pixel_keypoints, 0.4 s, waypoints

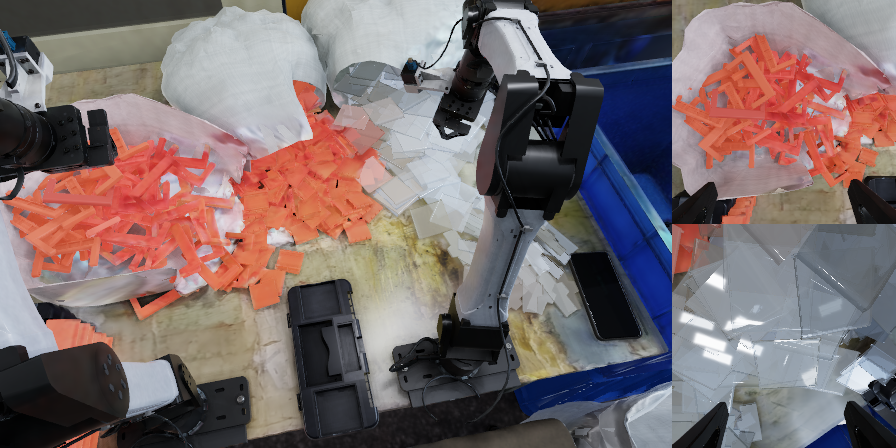R 224 -205 818, 0 30 95, 41 -87 27, 84. L -335 -86 546, -10 3 99, 98 -17 10, 95. Camera 739, 0 -50 -87

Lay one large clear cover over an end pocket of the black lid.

R634288531608377526624316525
